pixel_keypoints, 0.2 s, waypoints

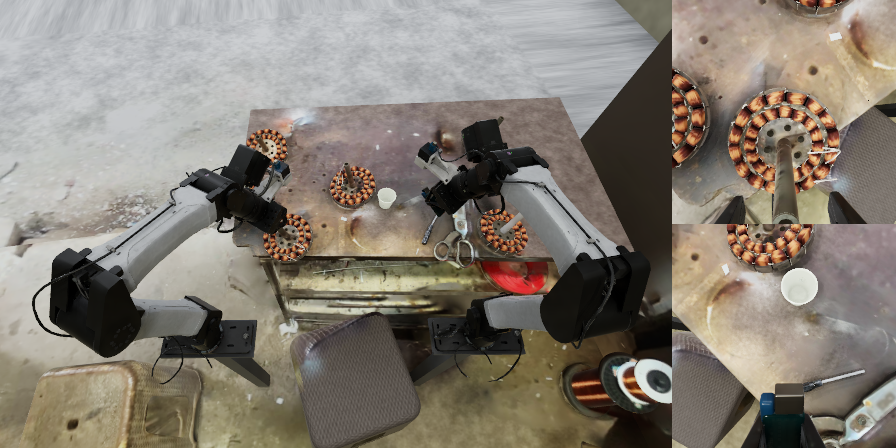R 224 -59 828, -36 17 92, 71 -58 39, 21. L -144 -15 838, 28 18 94, 83 45 -33, 50. Camera 862, 0 -51 -86

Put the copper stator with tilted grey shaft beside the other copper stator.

R611445527580471532586466521 L402470446444501452417479456
